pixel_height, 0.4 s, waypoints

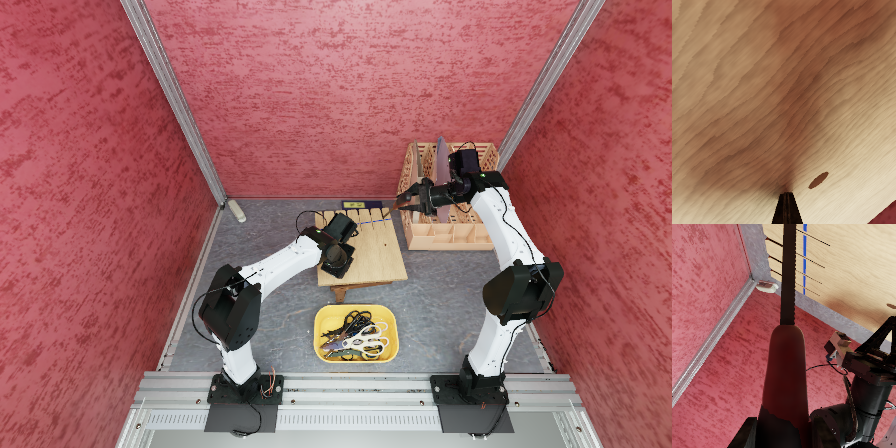R 192 571 548, -82 51 25, 6 52 -85, 29. L 35 751 443, 32 91 27, 49 -40 77, 0. Camera 885, 0 77 63, 100 0 0

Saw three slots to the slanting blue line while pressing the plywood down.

R398207280500499500471 L346268122497500502500
